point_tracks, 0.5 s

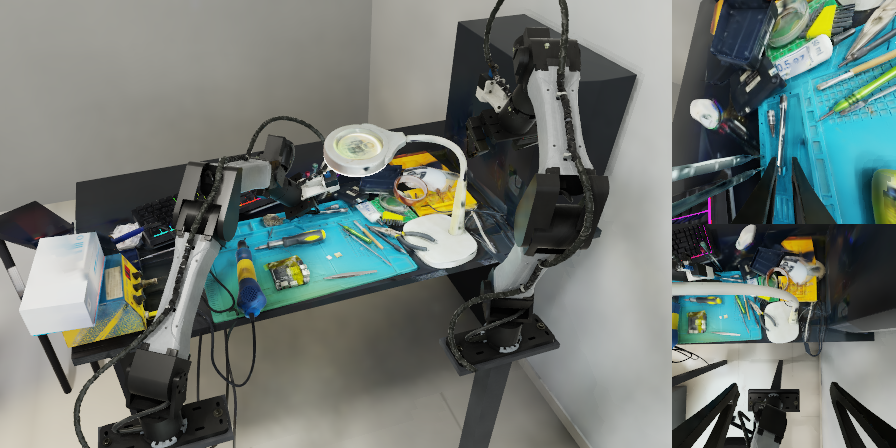R 293 -139 1064, -15 43 89, 95 -19 25, 93. L -51 -40 1392, 54 29 79, 22 86 -47, 17. Camera 854, 0 -79 -61
0: (522.2, 109.7, 0.957)
1: (466.6, 153.8, 1.050)
2: (520.2, 144.1, 1.078)
10: (284.7, 190.8, 1.297)
11: (316.4, 213.9, 1.383)
12: (313.3, 201.3, 1.400)

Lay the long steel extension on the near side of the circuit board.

0: (522.2, 109.6, 0.957)
1: (466.6, 153.7, 1.050)
2: (520.2, 144.1, 1.078)
10: (288.1, 195.2, 1.317)
11: (317.8, 218.4, 1.404)
12: (314.6, 206.4, 1.421)
